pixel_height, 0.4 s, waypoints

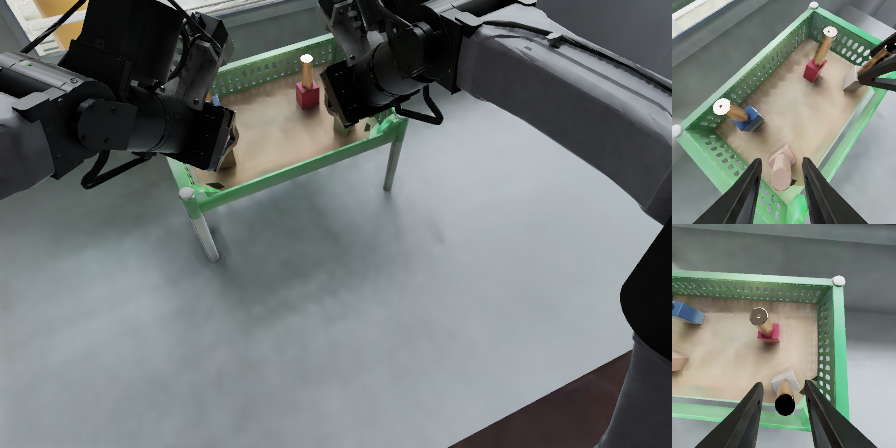R 27 443 448, -32 80 50, 85 1 53, 45. L -133 439 383, 25 77 59, 92 0 -40, 45. Camera 629, 3 86 51, 100 -3 0

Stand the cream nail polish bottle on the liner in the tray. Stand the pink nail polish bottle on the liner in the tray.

R364078243501500500501 L188119244500500500501
